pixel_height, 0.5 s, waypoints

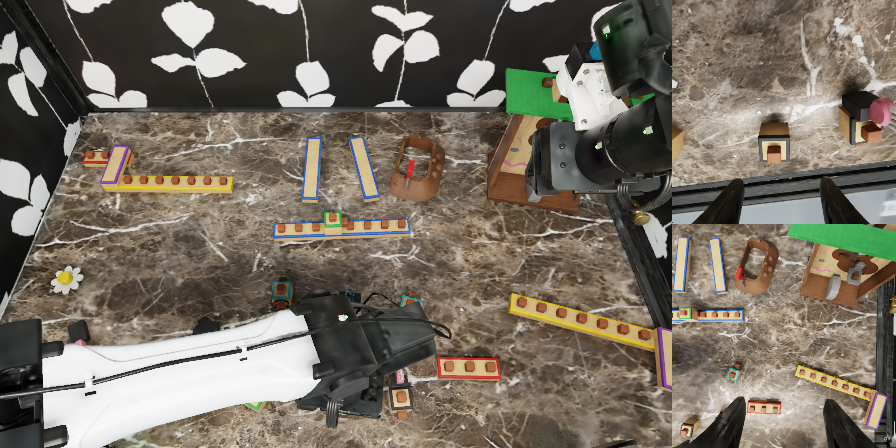R 251 395 312, -1 89 46, 100 1 0, 57. L 5 624 117, 4 100 2, 99 -4 -13, 55. Camera 712, -1 85 53, 100 1 0

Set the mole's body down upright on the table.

R558174317500500500499 L337398083498500504500
